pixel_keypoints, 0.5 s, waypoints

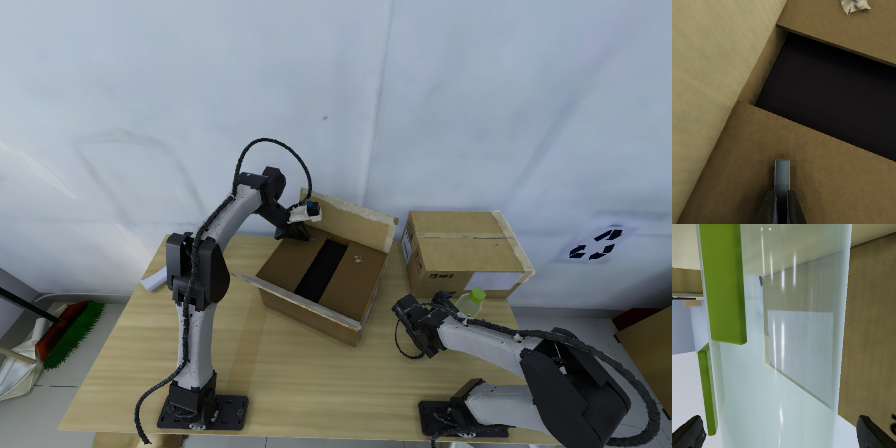R 351 227 742, 81 -23 55, -55 -62 55, 92. L -91 39 825, 62 55 57, -3 74 -67, 8. Camera 810, 2 -68 -74

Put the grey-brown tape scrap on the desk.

R599653407637661449609595423 L427474475458509495457502488
